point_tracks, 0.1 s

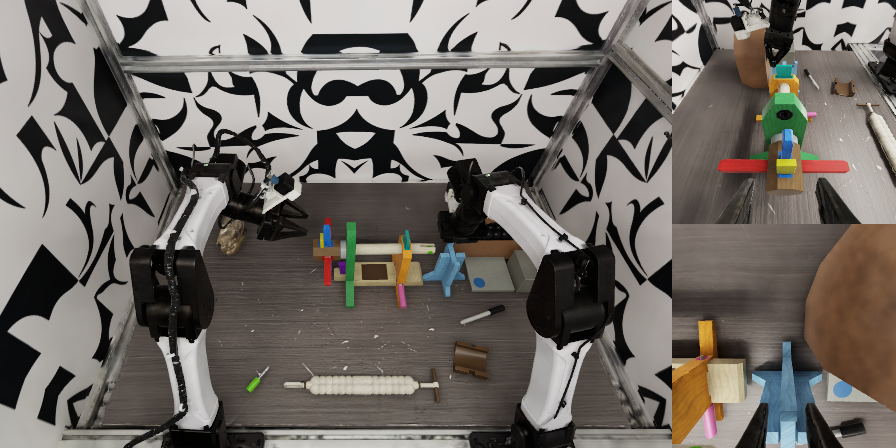R 282 37 936, -1 42 91, 100 -1 1, 25. L -74 -2 834, 91 26 34, 1 78 -63, 43. Camera 882, 0 -63 -78
0: (467.2, 217.4, 0.827)
1: (442.3, 239.1, 0.935)
2: (460.8, 238.9, 0.936)
10: (247.8, 208.0, 0.793)
11: (301.3, 234.5, 0.814)
12: (302.6, 212.1, 0.853)

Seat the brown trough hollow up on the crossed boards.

0: (471.0, 209.9, 0.809)
1: (445.4, 233.9, 0.916)
2: (464.6, 233.6, 0.917)
10: (247.7, 208.0, 0.793)
11: (301.3, 234.6, 0.813)
12: (302.6, 212.0, 0.854)
